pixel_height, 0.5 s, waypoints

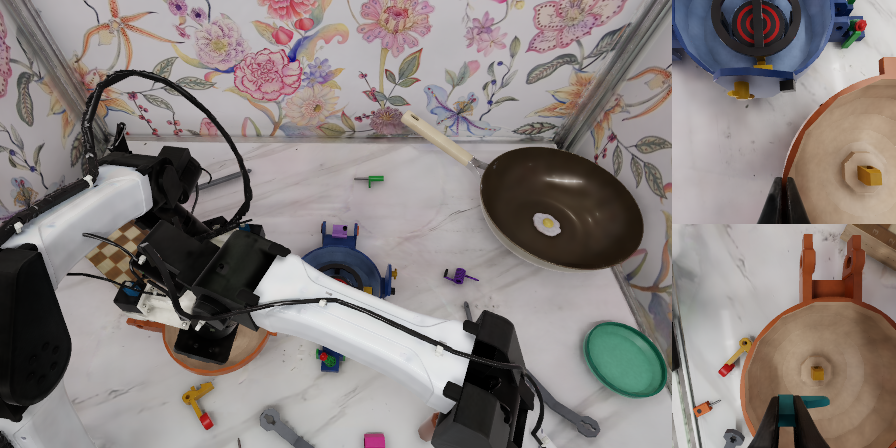R -181 557 199, -40 92 4, 14 2 99, 12. L -164 603 324, 49 86 -12, -13 -6 -99, 4. Camera 696, 1 81 58, 100 -1 0

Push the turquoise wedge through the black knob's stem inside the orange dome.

R217337141501500502488 L219277093501461500496
